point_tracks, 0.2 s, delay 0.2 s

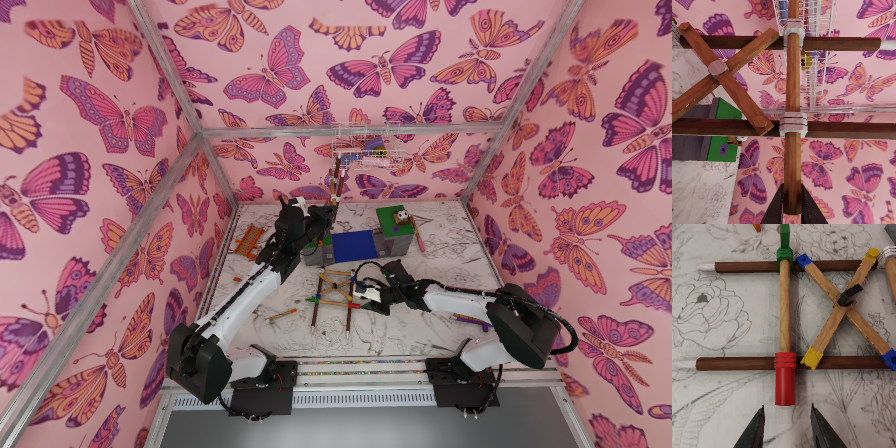R 98 276 847, -69 39 61, 13 -76 63, 31. L -5 -44 726, 61 -54 58, 14 -65 -75, 11. Camera 886, -1 -64 -77
0: (392.0, 295.3, 0.774)
1: (363.3, 309.8, 0.831)
2: (364.1, 295.6, 0.863)
10: (307.4, 231.6, 0.656)
11: (335.1, 205.9, 0.715)
12: (333.7, 213.0, 0.738)

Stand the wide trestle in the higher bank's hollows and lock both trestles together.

0: (387.7, 298.2, 0.790)
1: (359.8, 312.5, 0.846)
2: (360.8, 298.2, 0.880)
10: (307.4, 231.5, 0.656)
11: (334.9, 207.0, 0.718)
12: (334.0, 211.6, 0.733)
